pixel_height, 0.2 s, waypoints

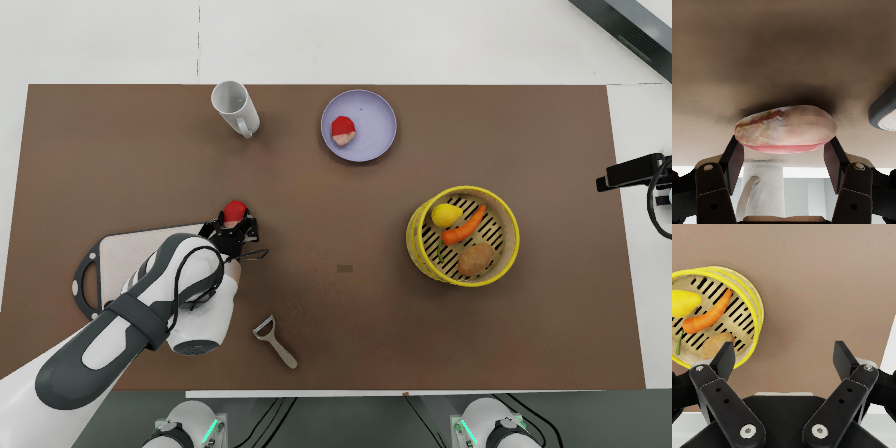R 450 439 113, 1 100 -1, 100 -1 2, 88. L -254 727 113, -7 65 76, -100 0 -10, 61. Camera 746, 0 99 12, 100 0 0

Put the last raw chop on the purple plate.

L230213054500501500460
